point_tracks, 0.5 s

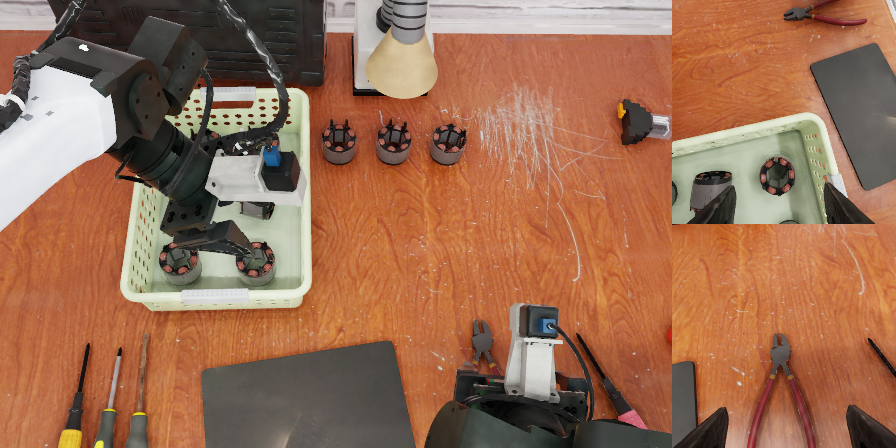R 178 158 656, 5 -29 96, 100 7 -3, 78. L -90 1 673, 54 49 68, -16 86 -49, 61. Camera 732, 2 -48 -88
0: (534.5, 446.9, 0.541)
1: (458.4, 371.2, 0.658)
2: (552.4, 378.1, 0.655)
10: (172.1, 163.4, 0.592)
11: (243.8, 258.8, 0.654)
12: (261.0, 193.8, 0.693)

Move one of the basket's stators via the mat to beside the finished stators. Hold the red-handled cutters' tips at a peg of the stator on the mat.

0: (534.5, 446.9, 0.541)
1: (458.6, 371.2, 0.658)
2: (552.2, 378.0, 0.655)
10: (174.8, 157.3, 0.613)
11: (240.5, 259.2, 0.663)
12: (259.6, 196.3, 0.713)
